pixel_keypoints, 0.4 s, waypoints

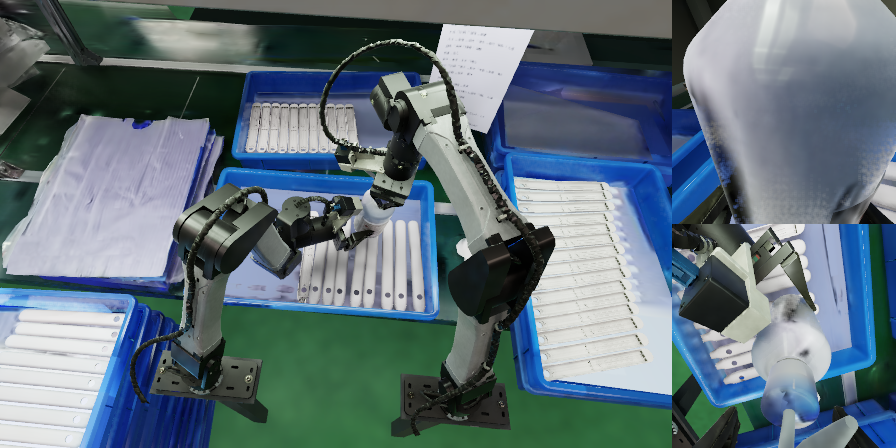R 101 -63 751, -9 41 91, 33 -85 41, 63. L 72 -16 881, 93 -25 27, 33 89 -32, 70. Camera 874, 2 -53 -85

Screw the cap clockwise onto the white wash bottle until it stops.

R565411522542481525554434518 L482509500535504507527475492
